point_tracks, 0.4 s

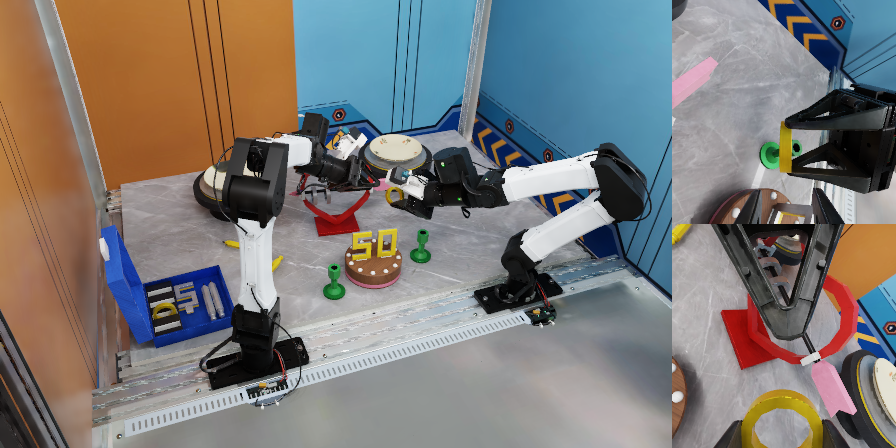R 147 -68 1358, -71 -1 70, 27 -93 26, 47. L 83 -94 1338, 85 28 44, 49 -11 -87, 32. Camera 920, 0 -80 -60
0: (439.9, 193.8, 1.274)
1: (394.2, 208.3, 1.349)
2: (400.9, 182.7, 1.367)
10: (327.3, 167.7, 1.285)
11: (377.4, 182.2, 1.316)
12: (365.4, 186.0, 1.361)

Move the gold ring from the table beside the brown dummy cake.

0: (440.3, 193.8, 1.273)
1: (396.7, 199.2, 1.354)
2: (398.8, 191.2, 1.359)
10: (340.3, 173.6, 1.308)
11: (389.7, 189.1, 1.332)
12: (378.2, 193.1, 1.378)
